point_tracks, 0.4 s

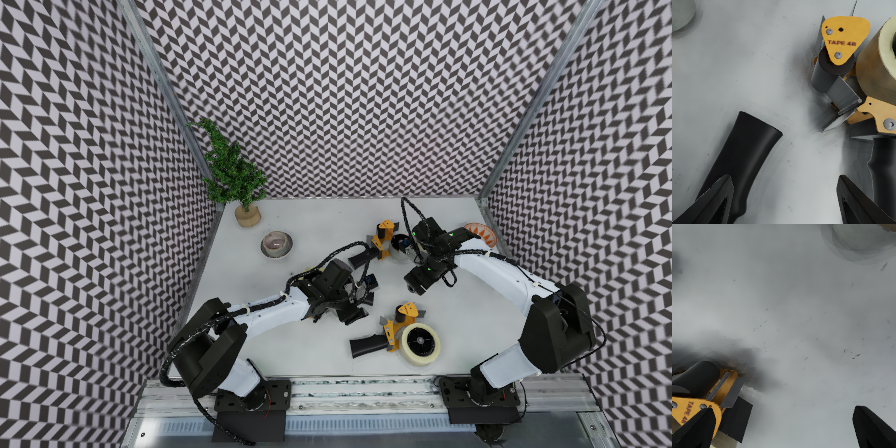R 264 172 844, -4 52 85, 79 -51 35, 92. L 73 239 827, 64 32 70, 32 72 -62, 71. Camera 881, -1 -63 -78
0: (435.4, 264.4, 0.742)
1: (409.2, 290.8, 0.824)
2: (434.0, 269.7, 0.863)
10: (334.7, 298.1, 0.743)
11: (366.3, 317.5, 0.798)
12: (355.0, 290.3, 0.855)

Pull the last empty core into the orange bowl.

0: (427.6, 229.8, 0.818)
1: (400.7, 254.1, 0.903)
2: (421.0, 234.0, 0.948)
10: (337.9, 259.8, 0.807)
11: (367.5, 276.8, 0.869)
12: (354.6, 254.2, 0.922)
